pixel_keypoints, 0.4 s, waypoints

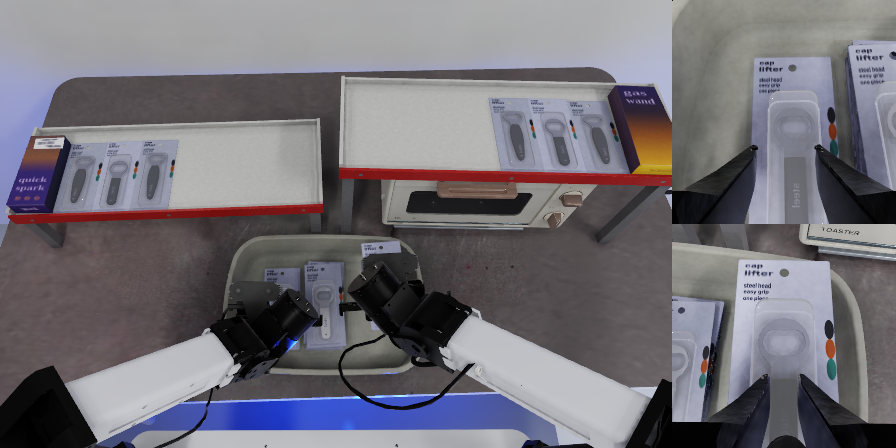R 89 114 805, -4 -13 99, 100 -7 3, 18. L -110 152 853, -2 -15 99, 100 -1 2, 36. Camera 873, 0 -48 -88

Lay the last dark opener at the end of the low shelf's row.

R567626483548594486560592485 L436664509461627507427627508
